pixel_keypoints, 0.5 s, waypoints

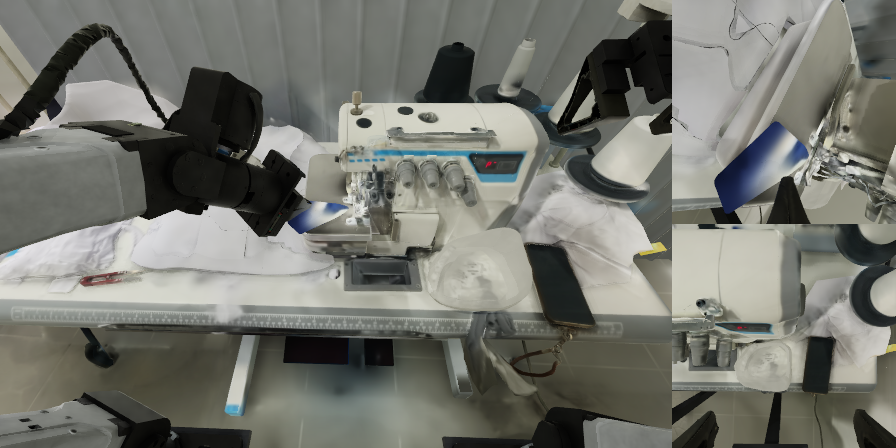R 284 -102 299, 2 23 97, 100 1 -2, 93. L -49 -33 459, 49 9 87, 56 -80 -23, 0. Camera 468, -2 -66 -75

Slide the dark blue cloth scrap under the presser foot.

L418450540474469532467485529
